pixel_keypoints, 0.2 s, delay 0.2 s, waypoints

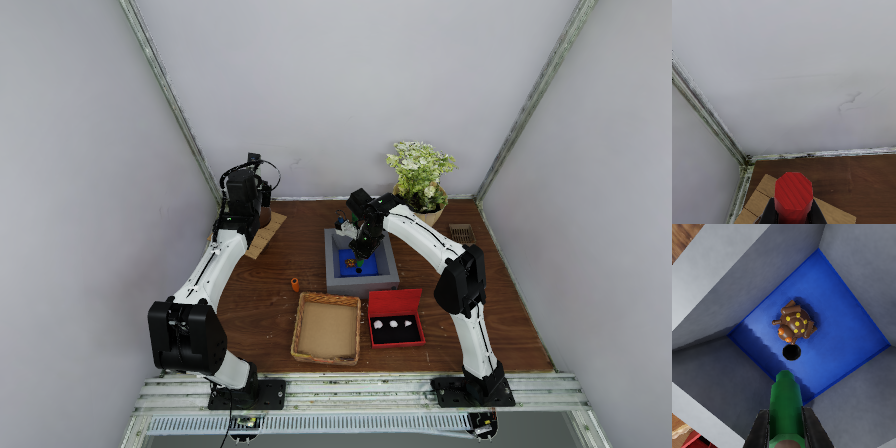R 80 99 866, -15 58 80, 61 -58 54, 22. L -244 -128 801, -16 -56 81, 96 10 26, 17. Camera 873, -1 -65 -76

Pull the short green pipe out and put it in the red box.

R574519343543562330543551332 L415466501422436498415436503
